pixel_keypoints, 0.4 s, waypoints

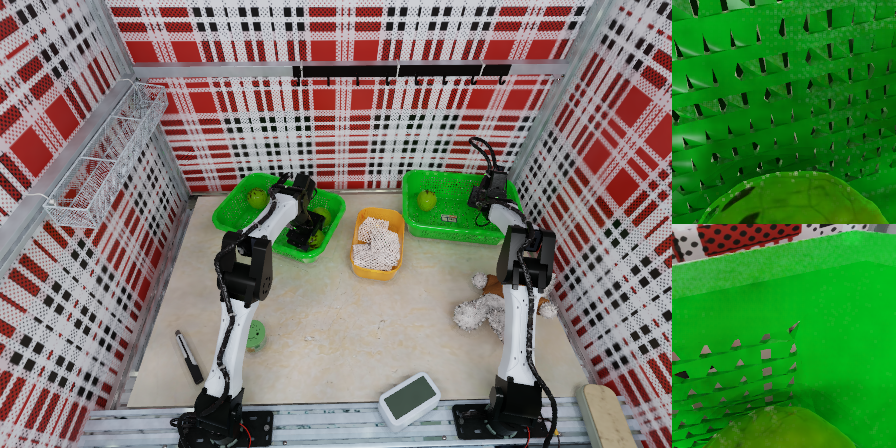R 513 -90 1180, 33 -18 93, 91 31 -26, 60. L -75 46 1066, 20 47 86, 47 -82 33, 72. Camera 883, 0 -65 -76

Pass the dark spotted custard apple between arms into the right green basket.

R652467503634455504663466501 L466499508481517499474537512
